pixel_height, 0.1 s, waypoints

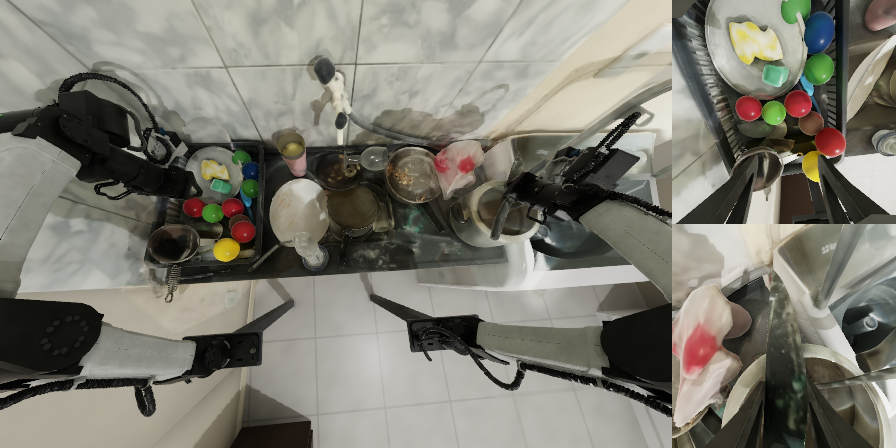R 544 487 252, 30 79 54, 87 1 -50, 41. L -375 456 215, 1 99 16, 99 0 -10, 63. Camera 666, 3 96 27, 100 -3 0

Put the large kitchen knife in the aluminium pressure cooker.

R516202179506493501459 L186191209500500501501
